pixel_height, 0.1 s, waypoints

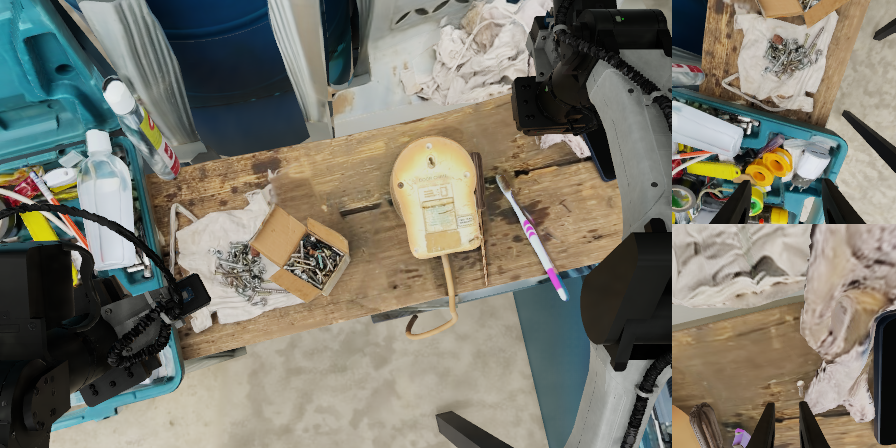R 268 779 288, 0 100 2, 100 0 6, 18. L -209 643 20, 11 96 25, 46 17 -87, 50. Camera 818, 0 98 19, 100 0 0

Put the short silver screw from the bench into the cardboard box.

R541120042504499500501 L135323176501501500500
